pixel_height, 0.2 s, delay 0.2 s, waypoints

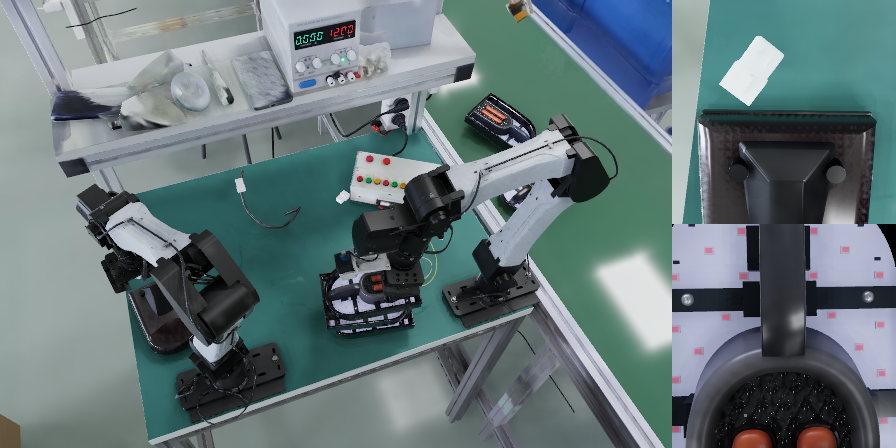R 98 890 511, -19 98 0, -14 -3 99, 67. L -363 928 548, -10 98 16, 85 0 52, 78. Camera 1031, 0 81 59, 100 0 0

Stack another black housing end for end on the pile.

R386281140501503499459 L148275102500501500501
